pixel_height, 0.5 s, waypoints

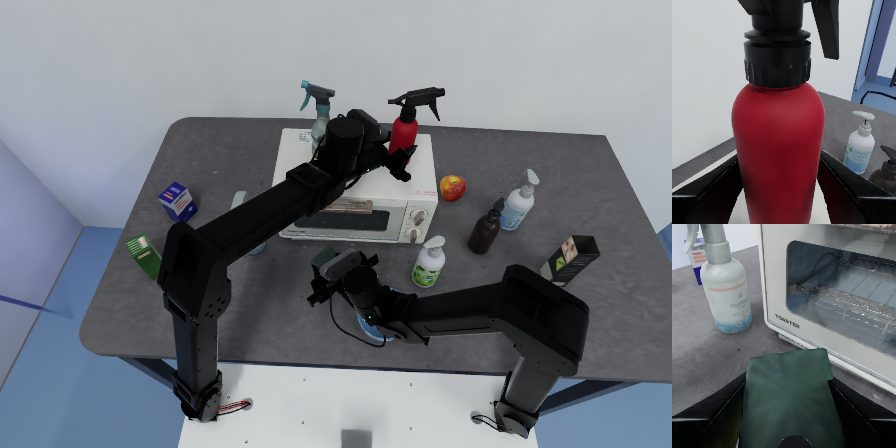R -19 748 409, -53 37 76, 82 -1 57, 49. L 139 552 578, 77 19 61, 62 1 -78, 48. Camera 845, 0 83 56, 100 -1 0

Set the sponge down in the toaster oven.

R298267052491486494458 L413126283500480499457
